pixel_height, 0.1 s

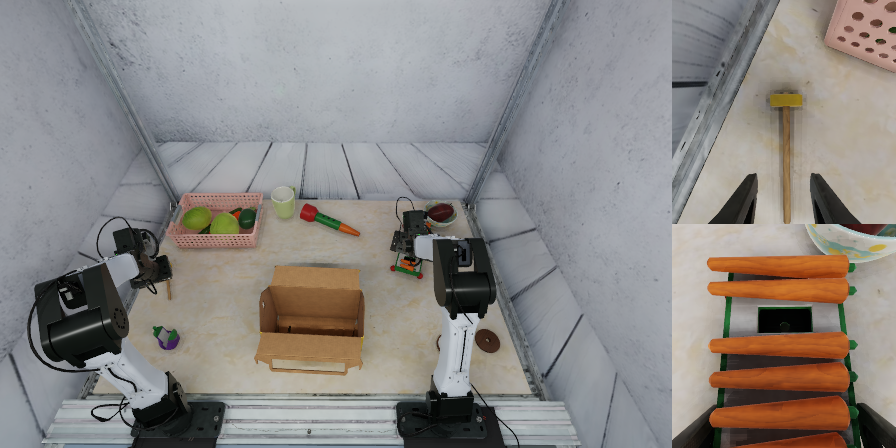R 266 846 649, 22 78 59, 94 -1 -35, 92. L -526 812 515, -20 87 46, 91 0 40, 39. Camera 875, 0 75 66, 100 -1 0

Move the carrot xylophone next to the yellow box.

R413245030501498500496 L160274063500500500501
